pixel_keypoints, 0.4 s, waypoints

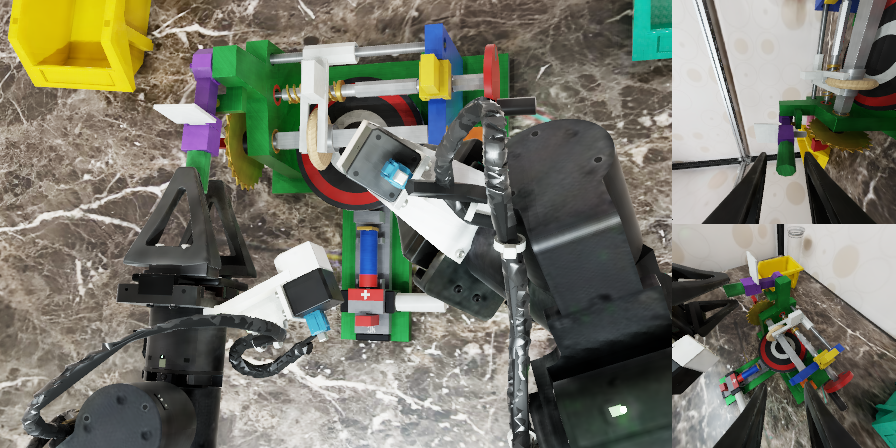R 59 -28 526, -46 -40 79, 52 -84 -13, 39. L -103 -23 584, 6 -99 16, 30 17 94, 39. Camera 692, -32 -7 -95

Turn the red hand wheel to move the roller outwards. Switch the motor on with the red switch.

R795436502637442506666311505 L346768490382538500342515494
